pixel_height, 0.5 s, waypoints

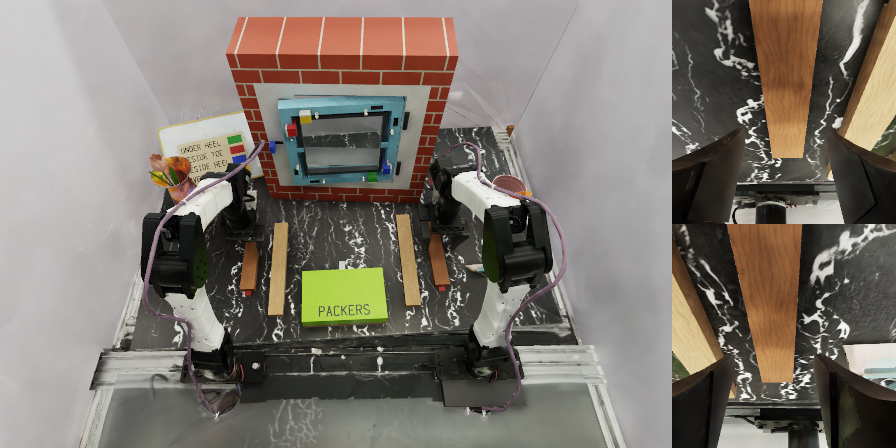R 250 910 485, 0 100 1, 100 0 2, 65. L -276 908 478, 0 100 0, 100 0 1, 66. Camera 964, -3 85 52, 100 4 0

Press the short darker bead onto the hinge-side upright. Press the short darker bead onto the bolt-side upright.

R439245048500499500501 L248250048501499499501
